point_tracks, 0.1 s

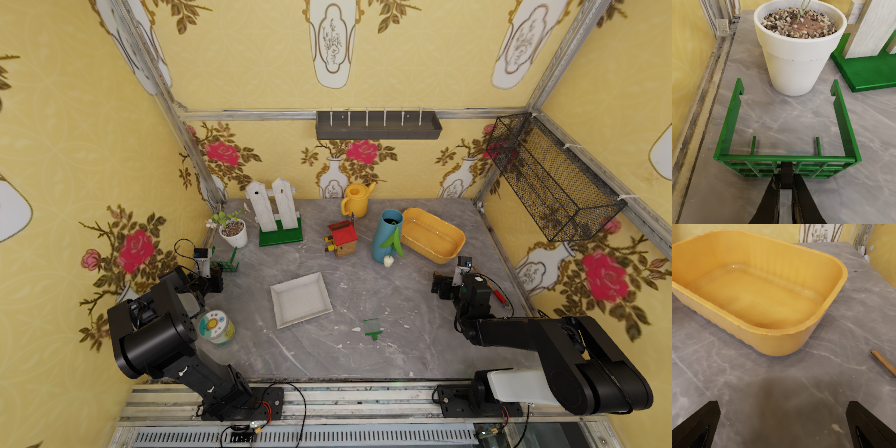R 380 173 829, 11 -36 92, 99 7 -9, 88. L -403 157 855, 6 -32 95, 100 1 -6, 7. Camera 802, -1 -64 -77
0: (463.0, 299.1, 0.718)
1: (433.4, 274.4, 0.834)
2: (467.0, 277.5, 0.824)
10: (198.2, 289.6, 0.742)
11: (222.4, 269.8, 0.854)
12: (214.8, 269.6, 0.856)

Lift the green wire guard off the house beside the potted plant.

0: (474.6, 297.1, 0.699)
1: (441.4, 274.3, 0.817)
2: (475.8, 275.9, 0.808)
10: (198.1, 289.6, 0.742)
11: (226.3, 270.0, 0.853)
12: (210.9, 269.6, 0.857)
